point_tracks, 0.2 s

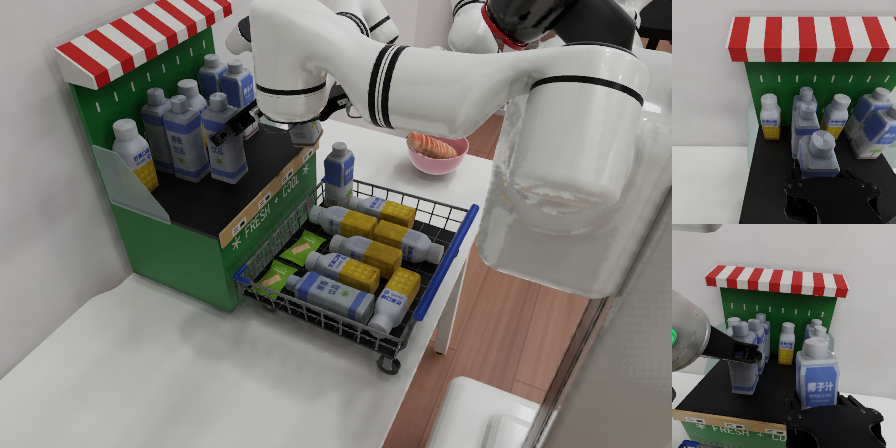R -59 -207 978, -81 13 57, 33 -71 63, 48. L -178 -154 901, -67 29 68, 44 -58 68, 46. Camera 783, 0 -76 -65
0: (358.7, 90.7, 0.909)
1: (296.0, 120.1, 0.956)
2: (309.8, 98.2, 0.999)
10: (270.9, 98.2, 0.819)
11: (239.9, 121.9, 0.924)
12: (216.7, 140.5, 0.879)

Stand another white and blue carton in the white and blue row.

0: (349.4, 93.1, 0.935)
1: (290.0, 106.3, 0.990)
2: (296.6, 99.3, 1.008)
10: (265.9, 98.9, 0.829)
11: (228.0, 128.3, 0.918)
12: (220.2, 134.4, 0.903)
